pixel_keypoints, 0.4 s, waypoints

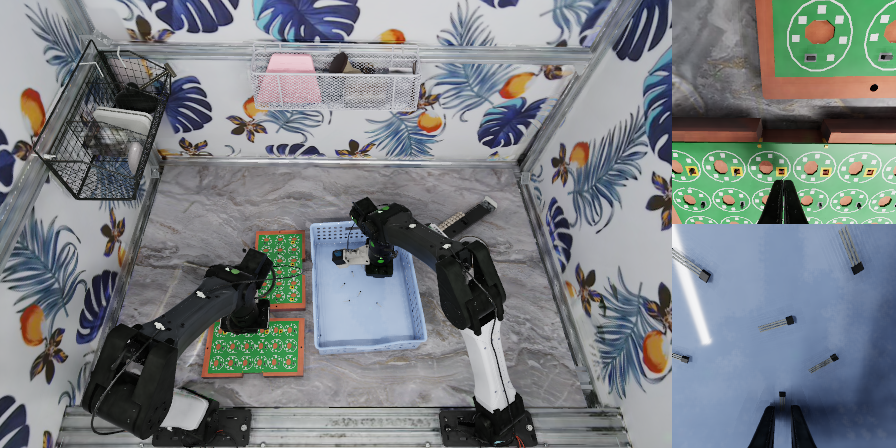R 107 126 1071, 1 55 84, 5 -84 55, 12. L -197 242 951, -1 55 84, 100 -2 3, 2. Camera 981, 2 -55 -84

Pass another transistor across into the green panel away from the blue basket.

R544537500540577502540565498 L407626504419657502413657502
